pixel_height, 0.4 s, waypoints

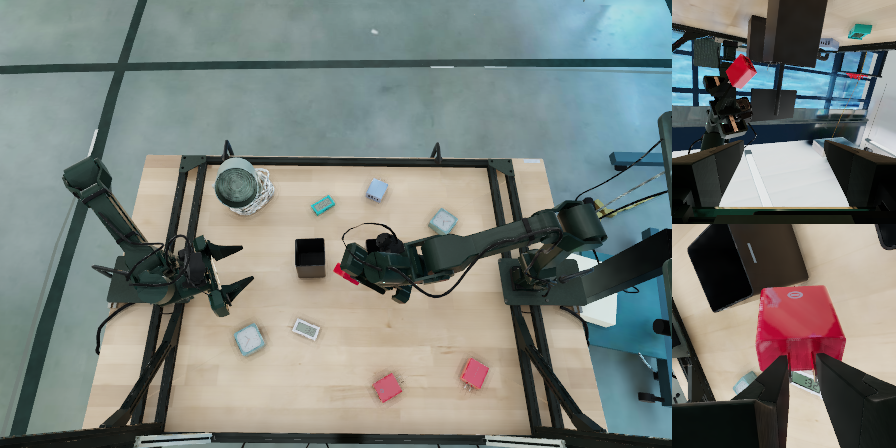R 55 893 267, -59 80 16, 75 61 -26, 15. L -204 874 292, 92 6 39, -40 14 91, 80. Camera 1056, 1 91 41, 100 -1 0

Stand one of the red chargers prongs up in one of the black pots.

R366257211469537495485 L243264181500500500500
